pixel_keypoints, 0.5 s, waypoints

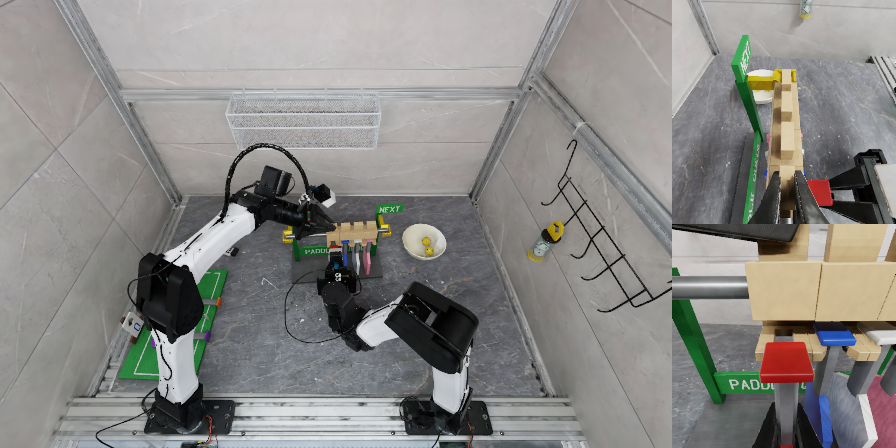R -4 105 890, -7 -69 72, 100 -6 4, 12. L -14 5 831, 88 26 40, 7 76 -64, 10. Camera 890, 0 -64 -77

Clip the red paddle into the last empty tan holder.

R501602511494549510501548509 L452484500495507504494498496
